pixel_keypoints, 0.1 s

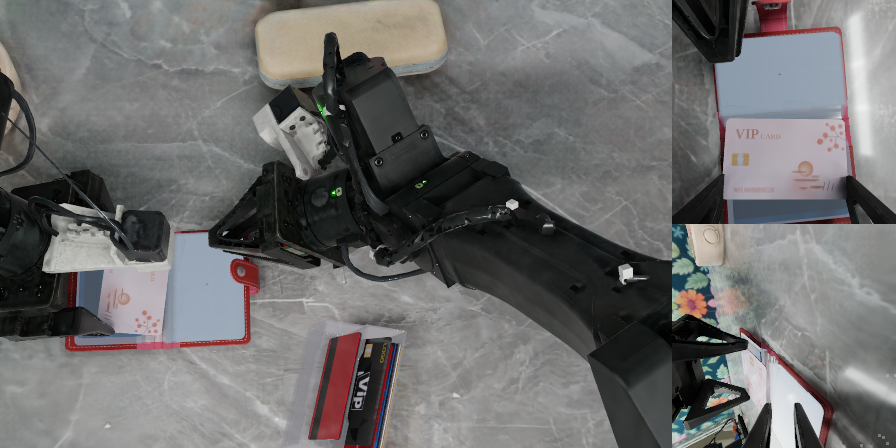R -91 12 768, -84 22 49, 54 26 80, 18. L -195 46 754, 45 34 83, -5 93 -36, 85. Camera 752, 0 -35 -94

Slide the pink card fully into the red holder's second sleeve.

R515479507384519508415538511 L166513502265670503282502500
